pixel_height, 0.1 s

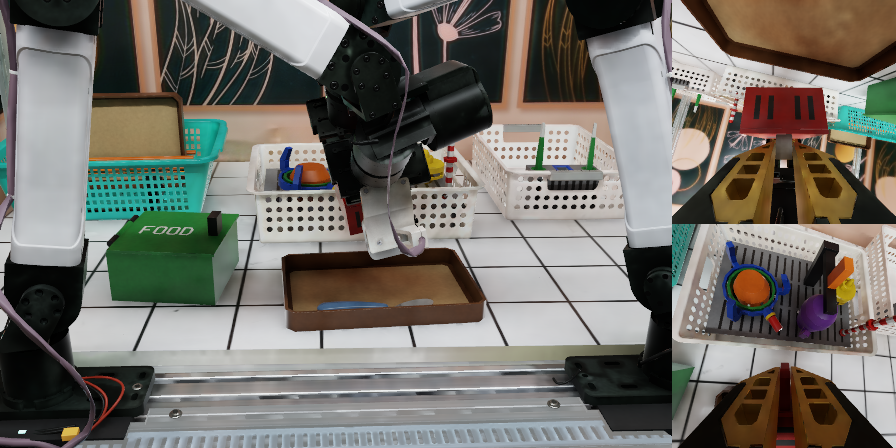R 25 259 901, 7 79 61, 97 -20 14, 9. L 41 258 786, -2 52 85, -97 19 -14, 14. Camera 403, 0 37 93, 100 0 0

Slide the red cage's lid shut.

R355162137495497497491 L370183143501496498486
